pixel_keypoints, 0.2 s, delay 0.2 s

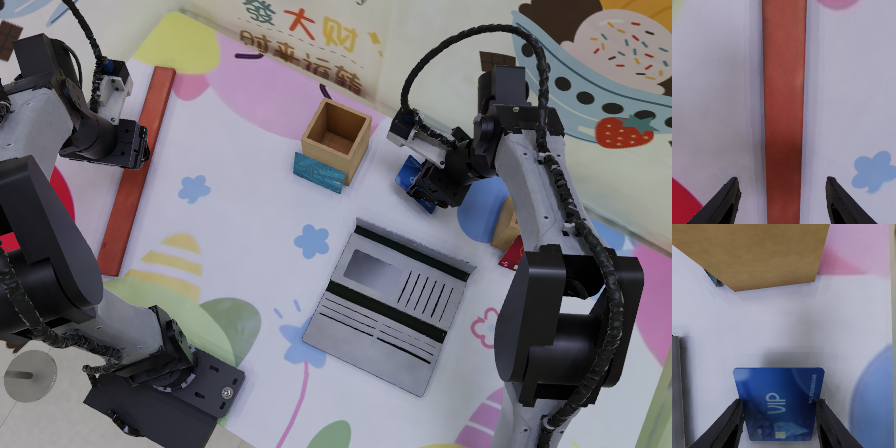R 132 -70 832, -45 13 88, 49 -79 37, 52. L -324 -111 828, 3 6 100, 99 14 -4, 61. Camera 811, 0 -31 -95

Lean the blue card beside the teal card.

R637406490556426464574373456 L252365500317397500264386500
